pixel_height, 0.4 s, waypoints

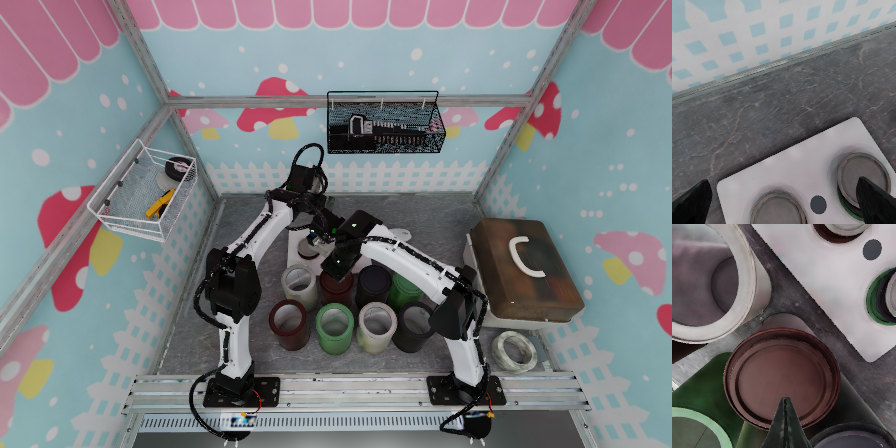R 0 699 387, -16 98 13, 62 0 79, 0. L -67 679 638, 24 71 66, 94 0 -34, 99. Camera 878, 0 78 63, 100 0 0

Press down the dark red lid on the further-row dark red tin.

R337270190502500502500 L317203199500500500501
